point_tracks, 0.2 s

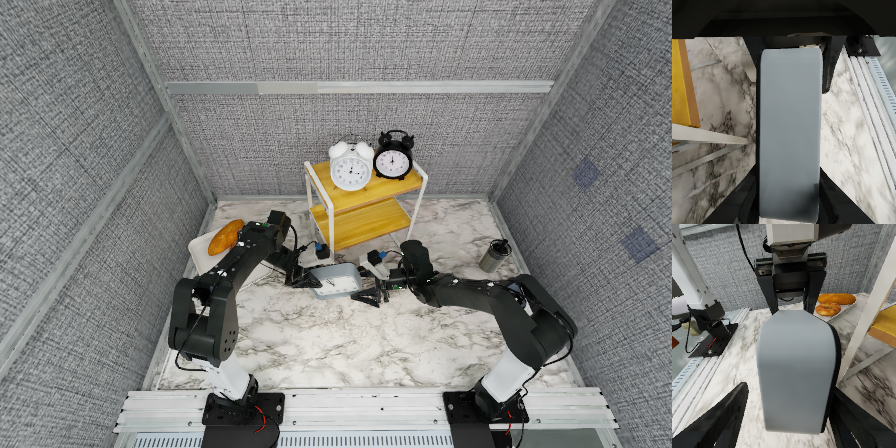R 52 170 823, -97 17 19, 3 -66 75, 76. L -49 152 828, 71 50 49, -3 72 -70, 45. Camera 880, 0 -64 -77
0: (397.8, 278.8, 0.800)
1: (354.9, 299.4, 0.787)
2: (354.3, 271.3, 0.859)
10: (284.8, 259.0, 0.769)
11: (317.9, 288.0, 0.805)
12: (319.5, 268.5, 0.850)

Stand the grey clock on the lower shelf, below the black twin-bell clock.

0: (397.5, 277.1, 0.801)
1: (354.0, 296.3, 0.791)
2: (354.5, 268.1, 0.862)
10: (284.9, 259.0, 0.769)
11: (318.5, 281.0, 0.821)
12: (319.0, 275.0, 0.835)
